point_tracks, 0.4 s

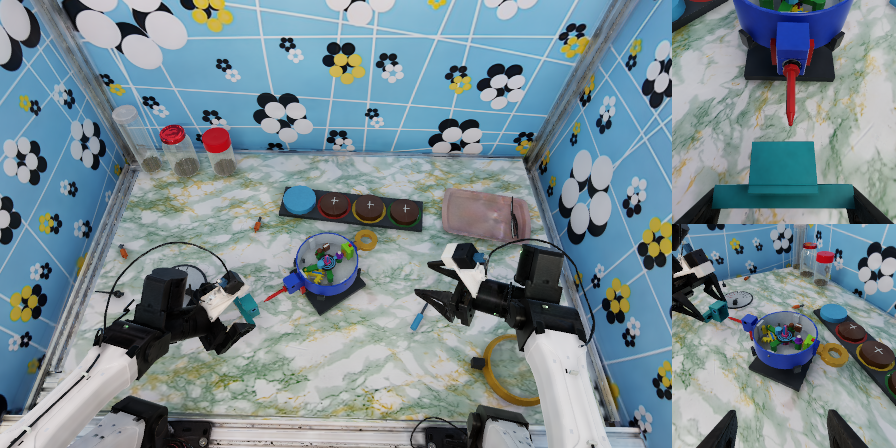R 167 100 745, -82 -19 53, 49 -72 50, 58. L -197 179 836, 59 2 81, 60 66 -46, 79. Camera 884, 1 -56 -83
0: (497.4, 298.8, 0.681)
1: (420.4, 297.0, 0.725)
2: (436.7, 263.0, 0.764)
10: (186.5, 322.9, 0.739)
11: (251.3, 331.6, 0.813)
12: (227.1, 294.6, 0.858)

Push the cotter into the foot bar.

0: (497.4, 298.8, 0.681)
1: (420.5, 296.9, 0.725)
2: (436.6, 263.2, 0.764)
10: (188.6, 323.9, 0.744)
11: (248.9, 324.1, 0.825)
12: (235.5, 301.7, 0.851)
